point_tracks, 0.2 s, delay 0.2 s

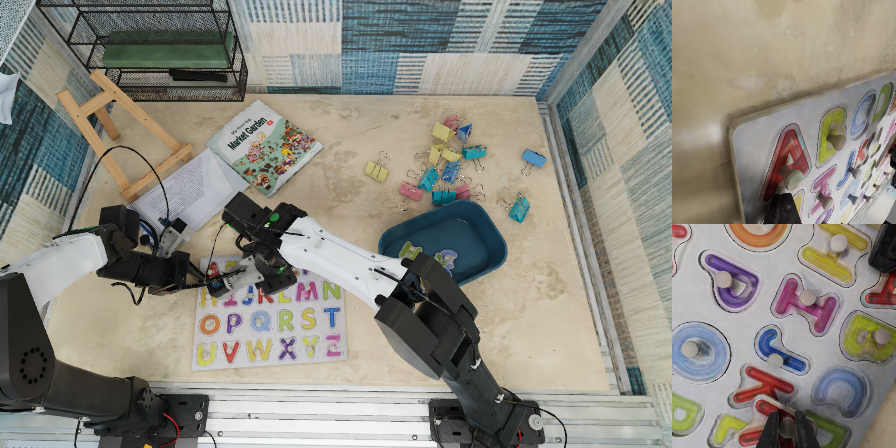R -148 115 767, -33 49 81, -49 -82 30, 8. L -273 117 794, 65 28 71, 76 -30 -58, 0. Camera 791, -1 -40 -92
0: (273.7, 256.1, 0.670)
1: (264.9, 287.7, 0.763)
2: (258.8, 275.5, 0.771)
10: (145.6, 269.1, 0.709)
11: (206.3, 279.7, 0.788)
12: (200.9, 281.8, 0.800)

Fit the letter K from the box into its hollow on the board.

0: (274.3, 259.4, 0.679)
1: (264.2, 291.5, 0.768)
2: (259.7, 282.7, 0.775)
10: (146.3, 272.0, 0.715)
11: (204.5, 284.3, 0.798)
12: (198.6, 286.3, 0.808)
